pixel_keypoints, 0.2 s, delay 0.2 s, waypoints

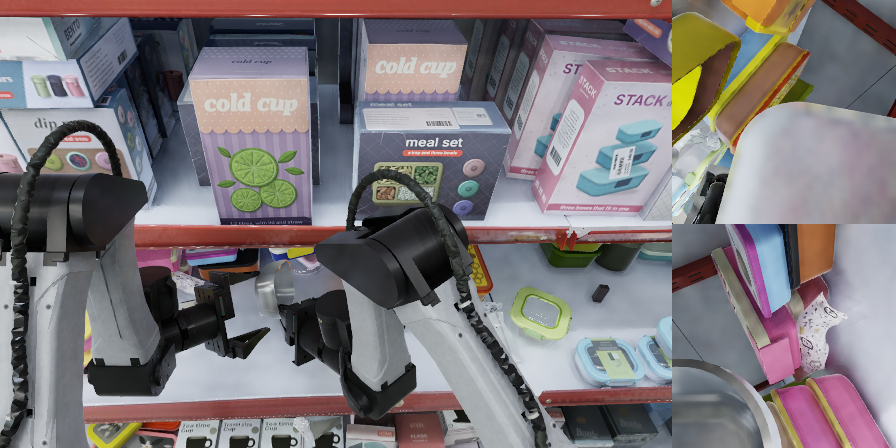R -92 147 753, -65 -25 72, -4 95 30, 3. L -128 130 724, 72 -18 67, -16 -98 -10, 93. Camera 757, 1 -73 -68

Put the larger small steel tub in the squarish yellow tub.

R518680475478645503482658499 L340669458405588472410663480
